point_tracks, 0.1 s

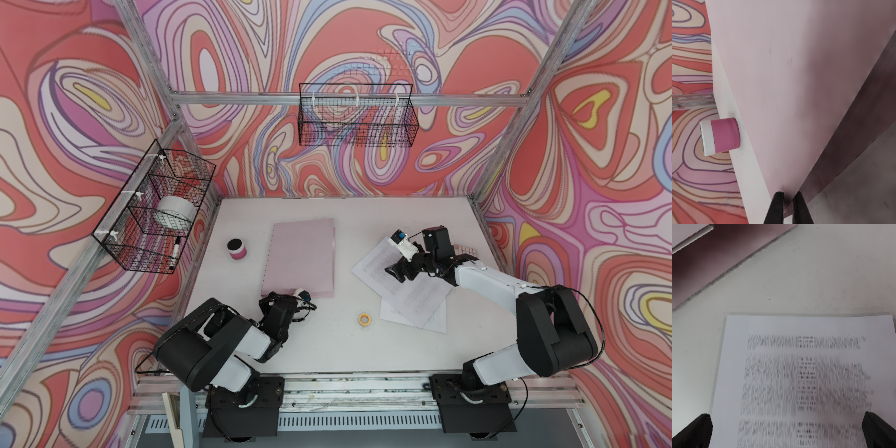R 195 122 892, -53 8 84, 67 -57 48, 88. L -208 235 895, -28 -34 90, 25 87 41, 6. Camera 873, 1 -63 -78
0: (425.2, 262.6, 0.791)
1: (386.1, 272.0, 0.867)
2: (404.5, 250.9, 0.918)
10: (275.6, 319.6, 0.787)
11: (274.0, 298.6, 0.900)
12: (271.2, 292.6, 0.889)

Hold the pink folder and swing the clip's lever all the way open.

0: (425.2, 262.6, 0.791)
1: (386.0, 272.0, 0.867)
2: (404.6, 250.9, 0.918)
10: (272.5, 315.3, 0.790)
11: (277.2, 292.9, 0.904)
12: (274.1, 287.8, 0.895)
